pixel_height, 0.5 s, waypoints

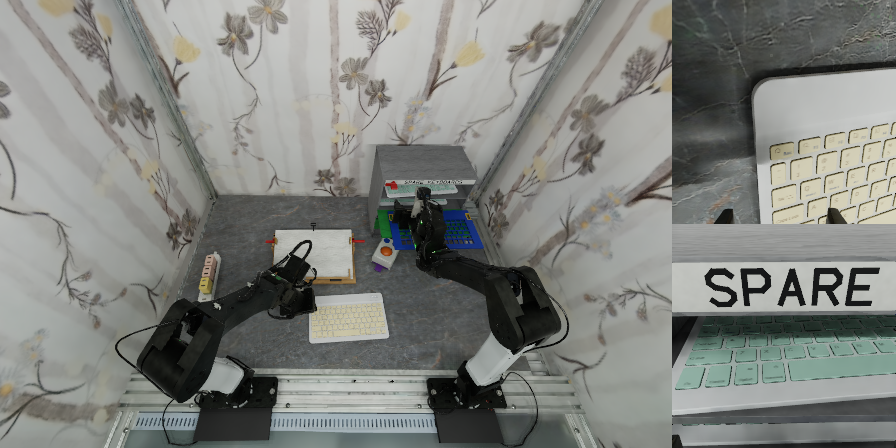R 256 648 610, -2 12 99, 100 -1 2, 94. L -72 833 326, 34 93 11, 94 -34 5, 41. Camera 878, 1 78 63, 100 -2 0

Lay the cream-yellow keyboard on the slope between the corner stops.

R409221236472493505484 L308310045500500500499
